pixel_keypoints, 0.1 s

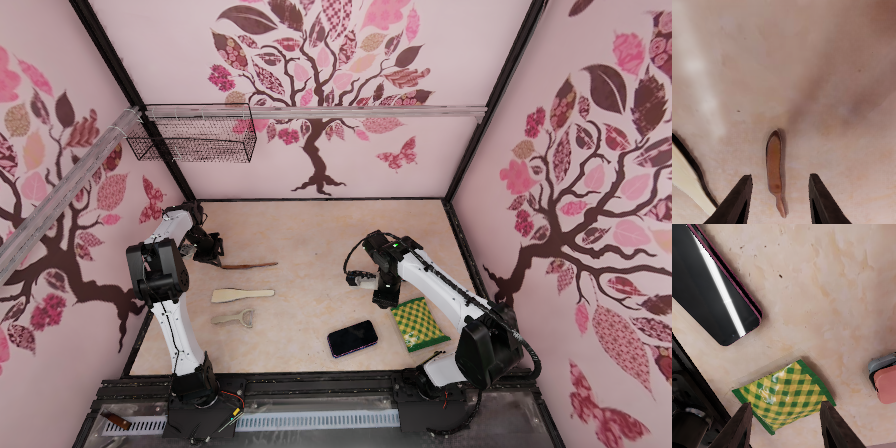R 141 218 803, 0 64 77, 24 -75 62, 46. L -423 127 985, 19 63 75, -3 -77 64, 38. Camera 893, 0 -64 -77

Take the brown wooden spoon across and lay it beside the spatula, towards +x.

R554581500546628497549593503 L363517473385533481381558475
